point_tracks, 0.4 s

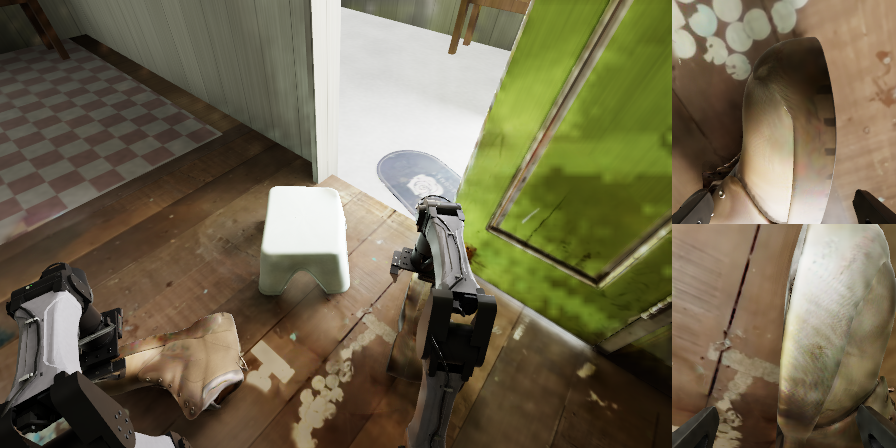R 202 152 824, -6 69 72, 96 25 -16, 91. L -469 280 681, -7 69 72, -45 -66 59, 92. Camera 859, 1 -67 -75
0: (425.8, 253.7, 0.738)
1: (392.7, 276.7, 0.833)
2: (435.5, 288.7, 0.815)
10: (89.4, 329.5, 0.595)
11: (115.5, 332.4, 0.714)
12: (117.8, 380.0, 0.647)

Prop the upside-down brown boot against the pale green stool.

0: (431.3, 247.3, 0.755)
1: (399.9, 268.1, 0.858)
2: (442.0, 279.7, 0.836)
10: (89.4, 329.6, 0.594)
11: (115.5, 332.5, 0.714)
12: (117.8, 380.2, 0.647)
